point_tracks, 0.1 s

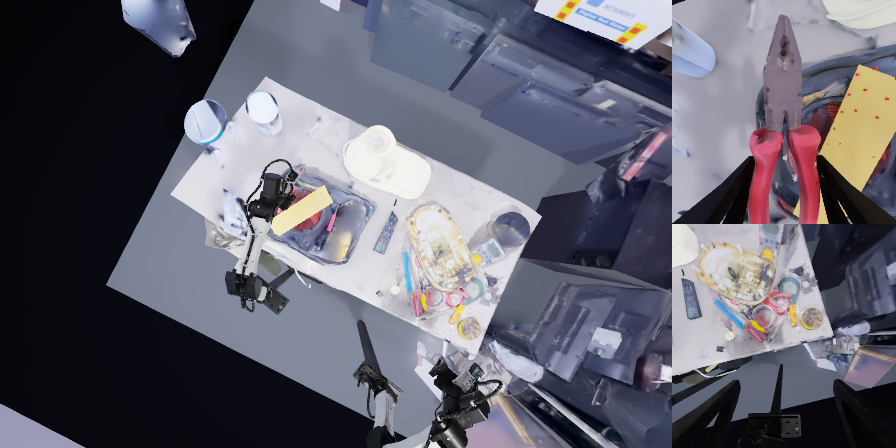R 389 481 1072, 32 -35 88, 77 63 -4, 94. L -200 -131 1260, 16 -35 92, 79 61 9, 63. Camera 1416, 0 -4 -100
0: (452.9, 398.2, 0.966)
1: (439.6, 357.5, 1.074)
2: (466.5, 379.8, 1.070)
10: (274.5, 199.0, 1.149)
11: (293.4, 197.1, 1.264)
12: (276.4, 183.9, 1.256)

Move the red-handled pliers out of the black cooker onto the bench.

0: (452.9, 398.3, 0.966)
1: (439.6, 357.5, 1.074)
2: (466.5, 379.8, 1.070)
10: (268.3, 191.6, 1.161)
11: (284.6, 189.3, 1.274)
12: (276.4, 182.3, 1.273)
